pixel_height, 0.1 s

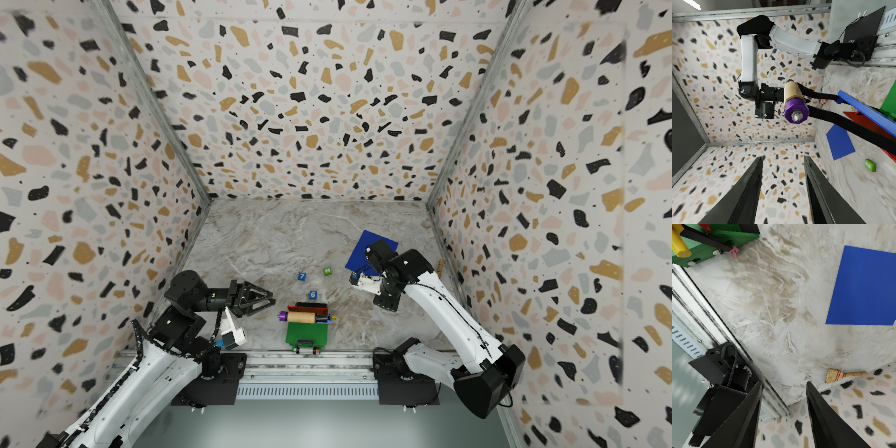R 173 692 287, 3 99 12, 37 -12 92, 45. L -149 589 240, 100 1 3, -1 100 3, 43. Camera 872, 3 76 64, 100 -4 0

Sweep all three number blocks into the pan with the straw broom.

R387300172495503495501 L269299283500500500501
